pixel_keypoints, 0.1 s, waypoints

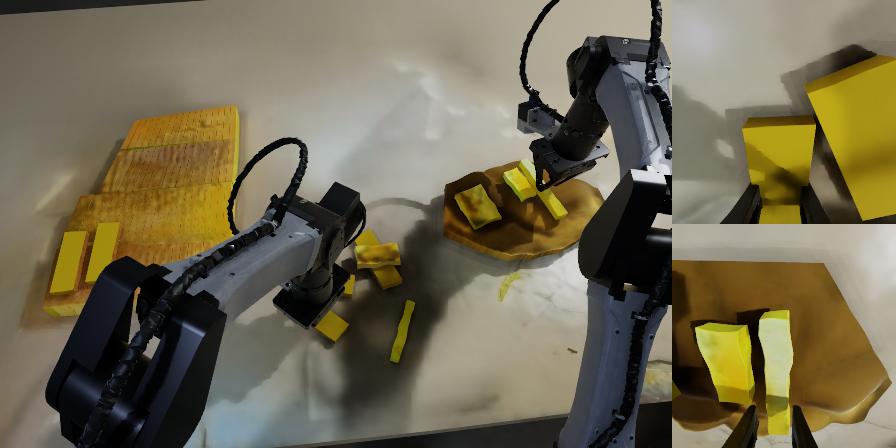R 355 -70 789, 0 54 84, 93 -31 20, 26. L -33 136 733, 0 55 84, 61 -67 43, 29. Camera 707, 0 -54 -84

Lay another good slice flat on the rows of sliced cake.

R731373454687455460713441462 L474572479488610480469642483
